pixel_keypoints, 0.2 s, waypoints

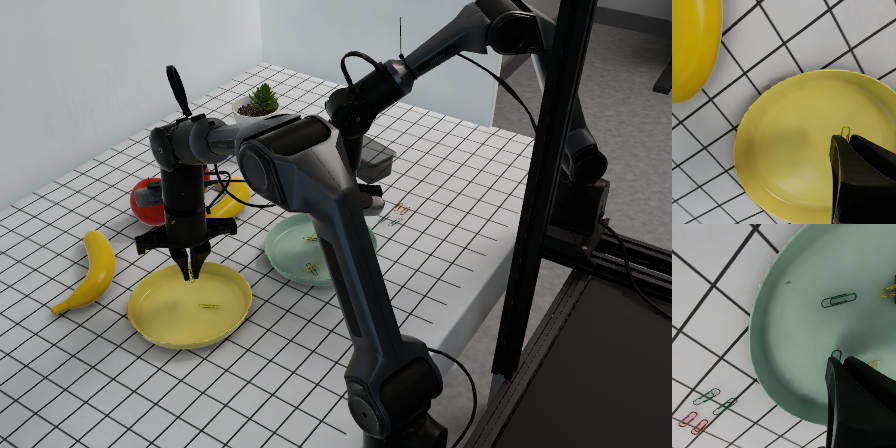R -1 11 1244, -5 80 59, -99 6 -16, 7. L -220 70 1128, -6 77 64, 92 -20 33, 7. Camera 776, 1 -81 -59

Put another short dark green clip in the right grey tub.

R509348508504442506492441508 L350477500362567499348571501
